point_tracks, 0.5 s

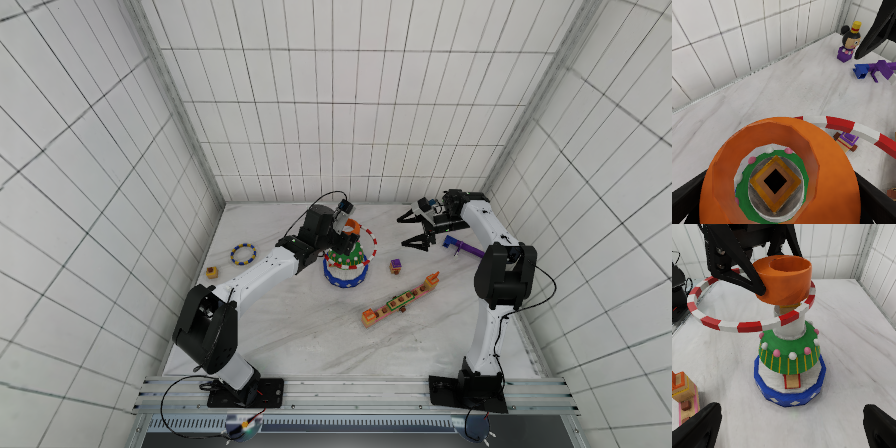R 212 23 856, -95 20 25, 1 -75 66, 92. L 33 21 837, 55 -17 82, 77 50 -41, 79. Camera 893, 0 -65 -76
0: (442.7, 223.4, 0.827)
1: (405.9, 245.3, 0.819)
2: (400.5, 218.2, 0.893)
10: (324.0, 239.5, 0.738)
11: (359.5, 239.3, 0.817)
12: (334.4, 223.0, 0.857)

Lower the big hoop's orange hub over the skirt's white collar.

0: (443.0, 222.8, 0.825)
1: (406.1, 244.9, 0.818)
2: (400.6, 217.5, 0.891)
10: (325.3, 242.6, 0.752)
11: (354.5, 239.0, 0.839)
12: (340.1, 229.5, 0.862)
